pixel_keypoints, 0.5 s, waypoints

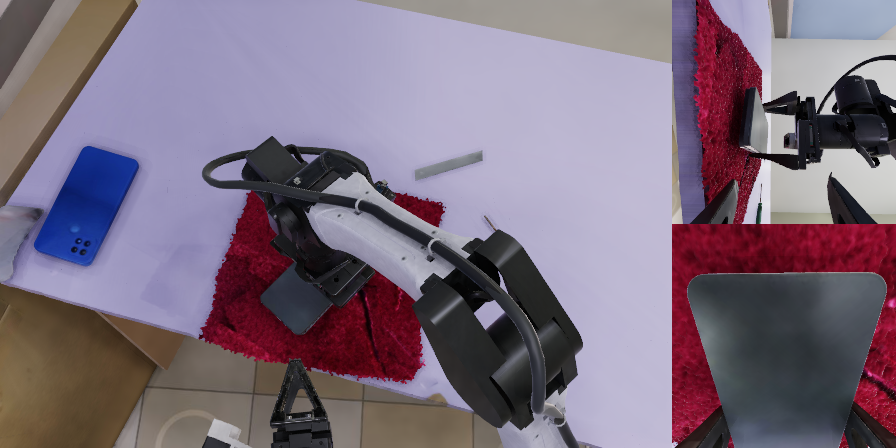R -17 62 967, 1 37 93, 73 64 -26, 73. L -44 178 879, -9 -93 36, -2 -36 -93, 61. Camera 946, 0 -36 -93

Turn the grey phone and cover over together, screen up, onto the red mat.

R489524507469544504514605506 L471876501460718498465737503
